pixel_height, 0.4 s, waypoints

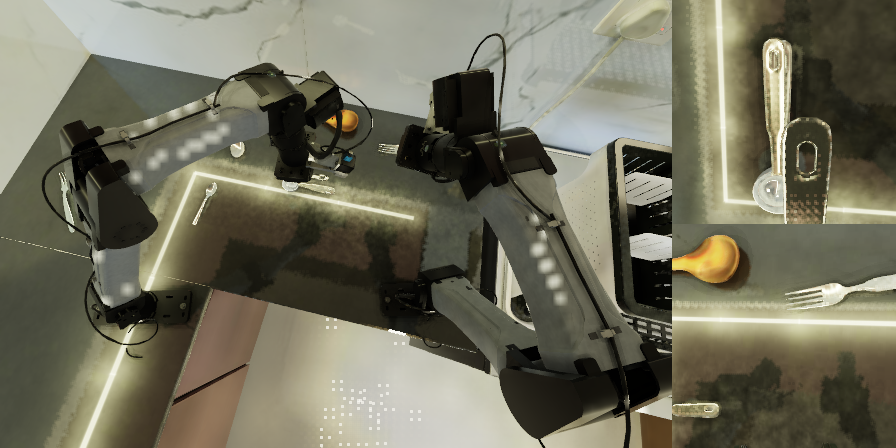R 149 487 307, -14 82 55, 96 26 -14, 33. L -65 577 302, 6 100 2, -13 2 -99, 11. Camera 676, 1 95 31, 100 -1 0

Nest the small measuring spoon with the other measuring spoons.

R413151186499502499499 L302178093498500501496
